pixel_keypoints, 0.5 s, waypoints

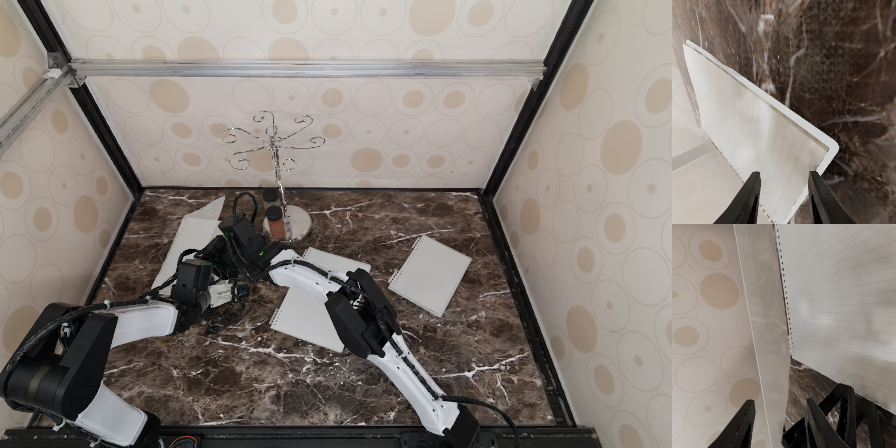R -326 90 922, -83 12 54, 46 69 56, 39. L -333 170 962, -13 -4 99, 10 99 6, 38. Camera 886, 1 -64 -77

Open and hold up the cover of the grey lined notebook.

R403549500360542498378566502 L361614503372610502371585503
